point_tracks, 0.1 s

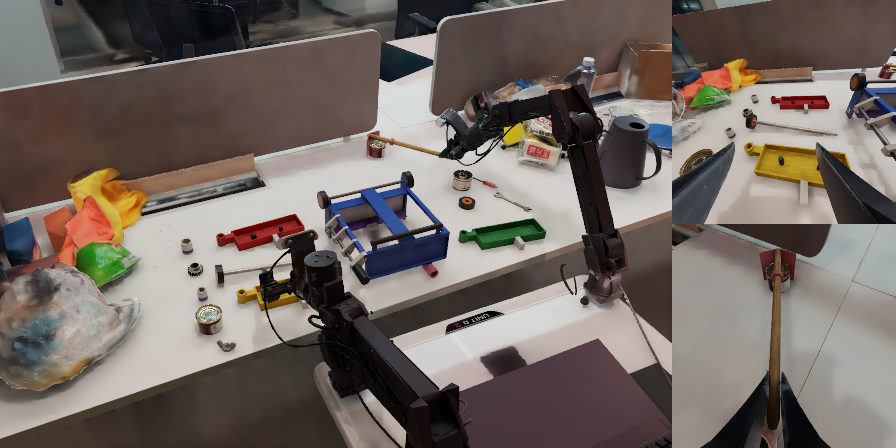R 303 -195 1702, -60 33 73, 55 -49 68, 12. L -104 86 1237, -51 -31 81, 86 -25 45, 88. Camera 930, 0 -80 -60
0: (476.5, 135.8, 1.614)
1: (441.3, 156.9, 1.691)
2: (446.1, 152.3, 1.712)
10: (313.1, 289.1, 1.141)
11: (308.2, 258.7, 1.261)
12: (261.0, 273.6, 1.213)

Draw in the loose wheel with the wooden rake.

0: (486.1, 138.6, 1.605)
1: (451.0, 158.8, 1.685)
2: (454.0, 155.8, 1.699)
10: (313.1, 289.0, 1.141)
11: (308.2, 258.6, 1.261)
12: (261.0, 273.6, 1.213)
